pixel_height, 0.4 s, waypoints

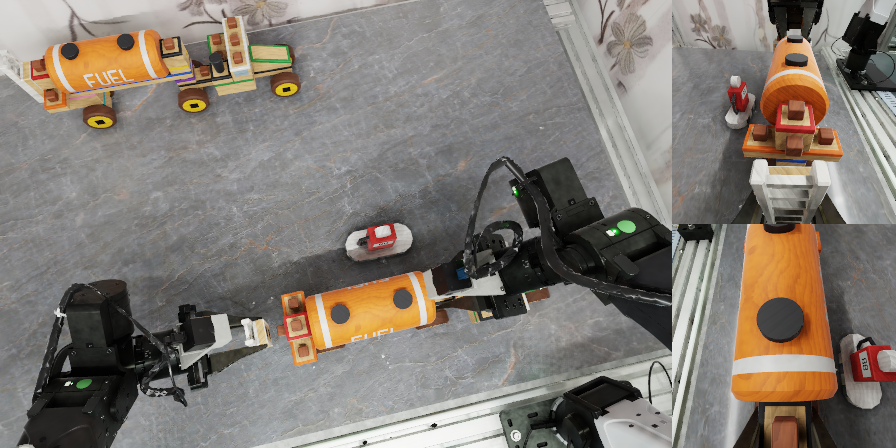R 142 631 81, -69 71 -16, -21 2 98, 31. L -107 642 26, 93 29 22, 24 -5 -97, 31. Camera 759, 0 96 27, 100 0 0

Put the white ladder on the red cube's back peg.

R443292128500500500469 L255335124504502498469
